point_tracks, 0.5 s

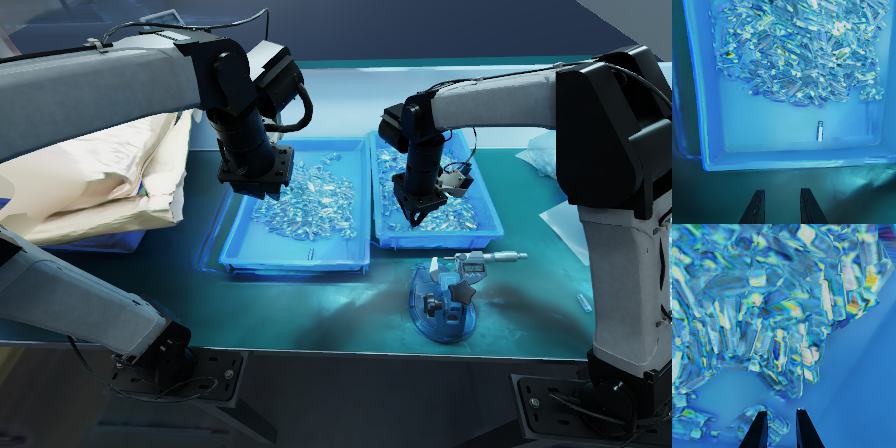R 161 -10 662, 5 69 72, 34 67 -66, 19. L -111 -51 535, 5 44 90, 100 5 -8, 23. Camera 542, -4 -65 -76
0: (421.3, 172.8, 0.575)
1: (408.5, 213.1, 0.674)
2: (417.8, 225.4, 0.649)
10: (248.8, 147.3, 0.427)
11: (282.6, 194.4, 0.533)
12: (257.4, 193.2, 0.537)

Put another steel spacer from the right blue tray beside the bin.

0: (420.9, 175.5, 0.575)
1: (408.3, 215.8, 0.674)
2: (417.4, 227.9, 0.649)
10: (248.7, 147.1, 0.427)
11: (282.7, 194.3, 0.533)
12: (257.2, 193.1, 0.536)
